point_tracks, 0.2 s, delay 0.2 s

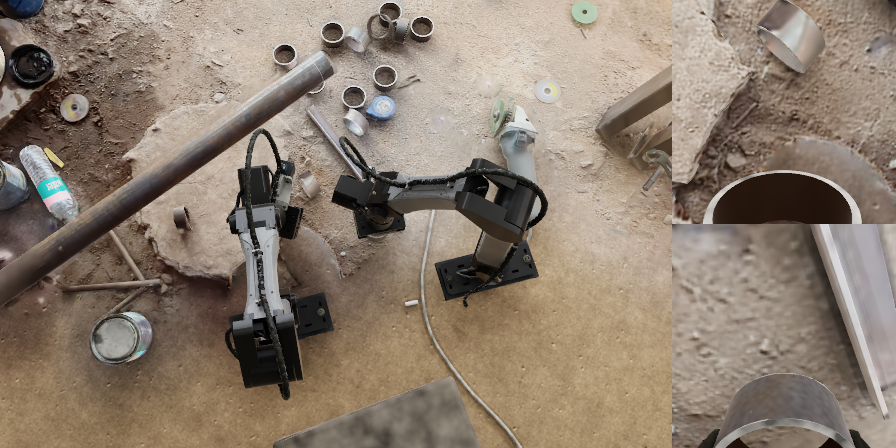R 90 8 1456, -1 25 97, 98 -19 6, 58. L -110 -18 1373, 18 -7 98, 95 27 -15, 58. Camera 1445, 0 -28 -96
0: (380.8, 213.2, 1.340)
1: (359.4, 230.8, 1.454)
2: (393.7, 224.1, 1.459)
10: (267.5, 218.7, 1.255)
11: (301.1, 220.4, 1.367)
12: (266.2, 210.5, 1.379)

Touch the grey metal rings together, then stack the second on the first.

0: (377.4, 214.5, 1.360)
1: (365.4, 226.6, 1.477)
2: (381.4, 223.6, 1.479)
10: (265.3, 225.5, 1.259)
11: (291.0, 230.4, 1.372)
12: (274.8, 226.0, 1.380)
